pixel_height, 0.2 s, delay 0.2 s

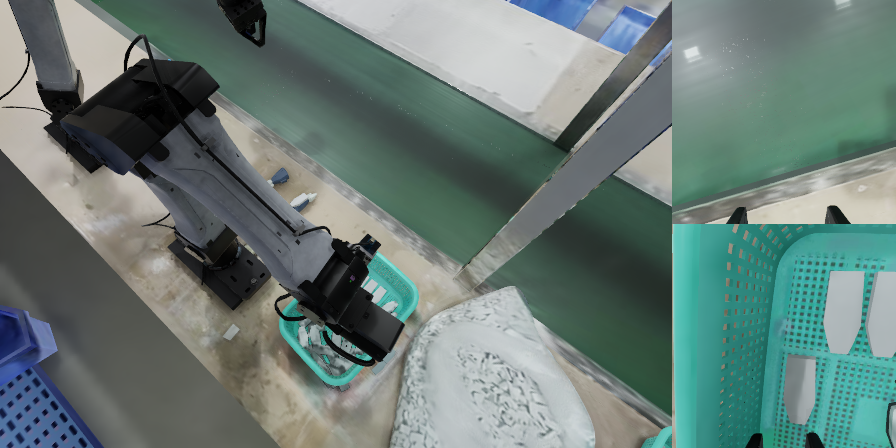R -11 612 166, 1 97 26, 76 16 -63, 23. L -164 475 672, 20 97 14, 52 2 -85, 41. Camera 645, 0 89 45, 100 0 0

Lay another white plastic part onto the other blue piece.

R336294018498500497500 L255035170500500500501
